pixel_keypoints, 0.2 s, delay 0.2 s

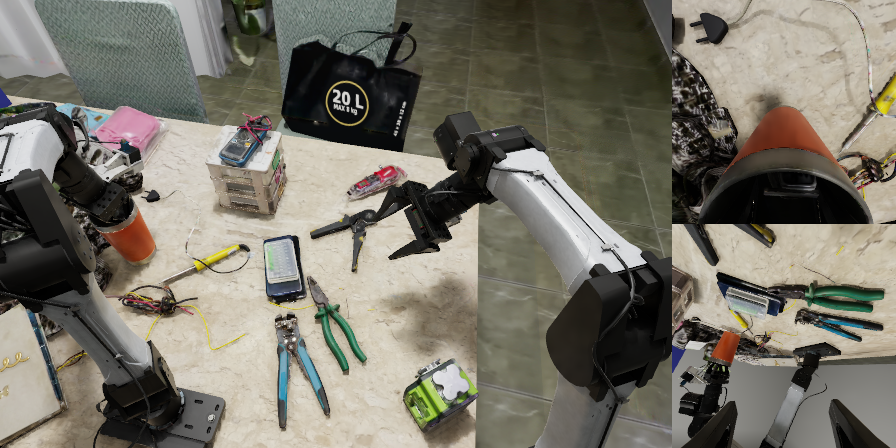R 87 20 687, -69 48 54, 34 88 -34, 69. L -435 -18 814, 7 47 88, 89 38 -27, 41. Camera 778, 0 -60 -80

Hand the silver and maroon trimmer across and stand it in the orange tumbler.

R611464500541481501563556499 L228412414286474432254450433
